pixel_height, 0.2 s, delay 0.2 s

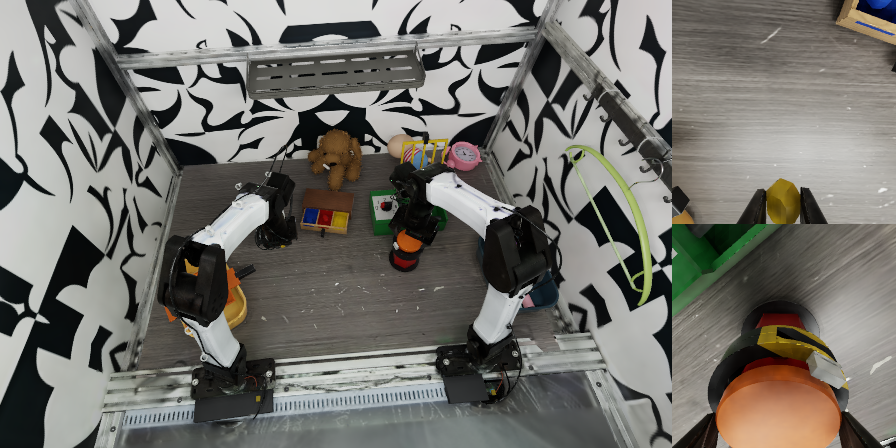R 188 820 499, 0 100 0, 86 0 -51, 70. L -164 828 493, 2 99 13, 99 -4 14, 18. Camera 940, -2 83 56, 100 2 0

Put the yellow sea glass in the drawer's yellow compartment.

R410238120500500500496 L300231106504519500496
